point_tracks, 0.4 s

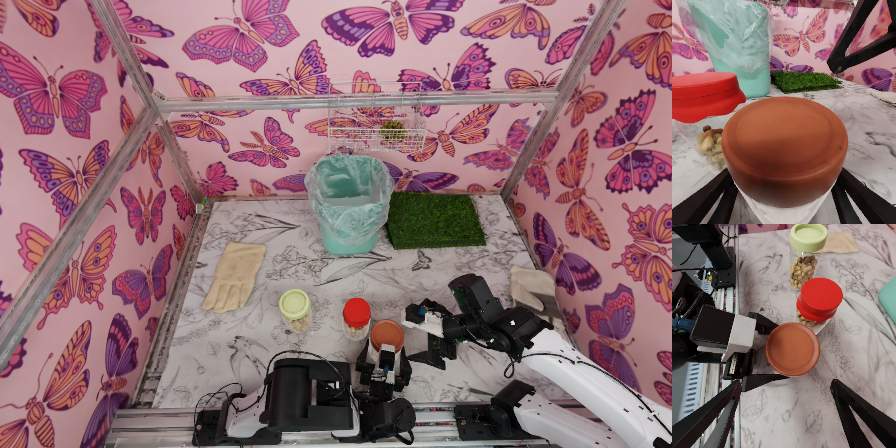R 178 261 742, -69 37 62, 15 -77 62, 95. L 125 314 814, 20 -68 70, 98 15 -13, 84. Camera 893, -2 -63 -77
0: (461.2, 328.2, 0.667)
1: (412.7, 362.3, 0.706)
2: (413.0, 313.5, 0.778)
10: (380.1, 397.6, 0.729)
11: (405.6, 351.5, 0.807)
12: (364.7, 343.3, 0.821)

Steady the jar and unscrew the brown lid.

0: (457.6, 326.4, 0.674)
1: (411.0, 361.8, 0.712)
2: (410.1, 313.3, 0.784)
10: (373.9, 395.4, 0.733)
11: (400.6, 353.5, 0.804)
12: (377.0, 343.9, 0.821)
